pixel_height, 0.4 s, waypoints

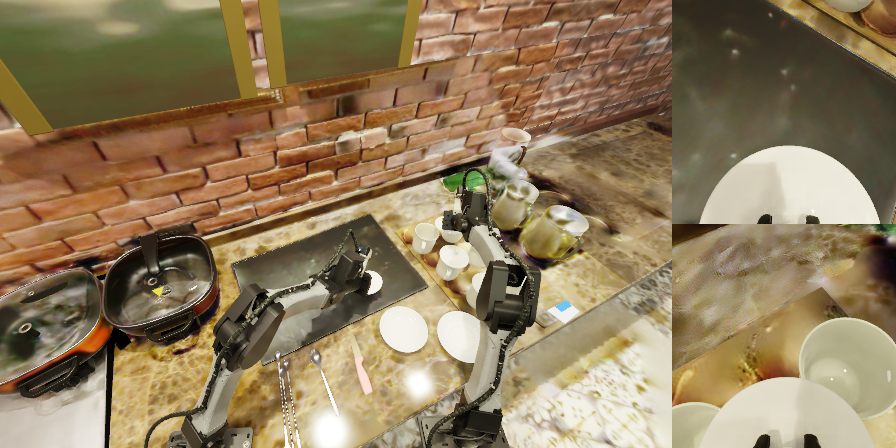R 418 728 726, 9 62 78, 99 0 -12, 16. L 111 812 535, 54 62 57, 81 -19 -55, 16. Camera 900, 1 72 69, 100 -1 0

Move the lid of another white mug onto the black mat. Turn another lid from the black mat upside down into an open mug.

R430227199510479500484 L352264169505470447484
